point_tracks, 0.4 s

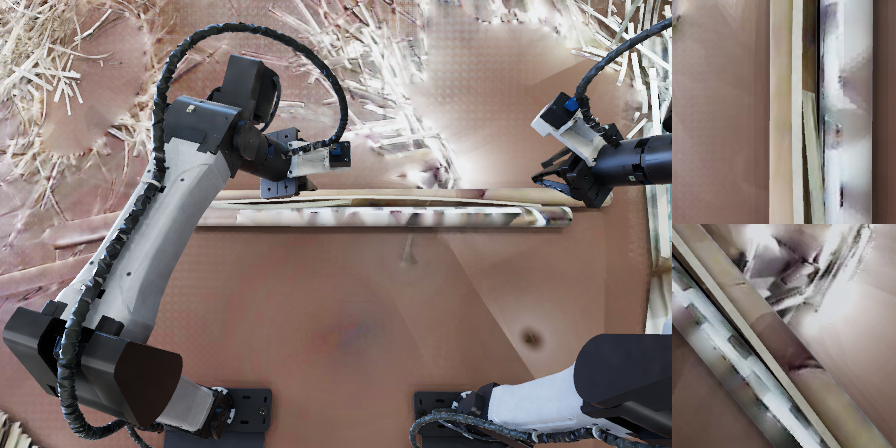R 323 -80 540, -35 -4 93, 65 -73 21, 27. L -43 -79 591, 48 12 87, 1 99 -14, 35. Camera 713, -3 -29 -96
0: (634.6, 162.5, 0.428)
1: (537.1, 182.8, 0.535)
2: (553.0, 161.6, 0.545)
10: (263.3, 156.9, 0.487)
11: (310.3, 192.9, 0.587)
12: (310.2, 161.2, 0.595)

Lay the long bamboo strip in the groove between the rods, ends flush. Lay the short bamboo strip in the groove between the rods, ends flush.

done
